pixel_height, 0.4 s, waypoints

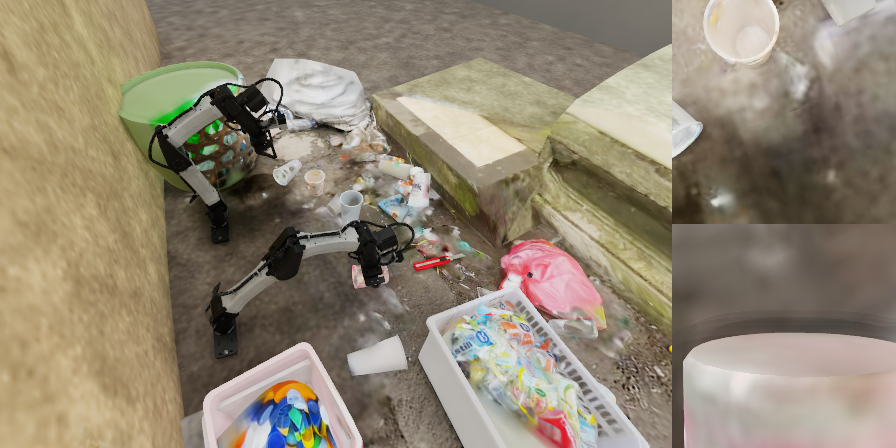R 131 996 590, 21 98 4, 15 1 -99, 94. L -240 717 962, 46 88 12, 26 -1 -96, 94. Camera 1034, 0 77 64, 100 0 0

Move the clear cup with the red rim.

R372276027499501503500
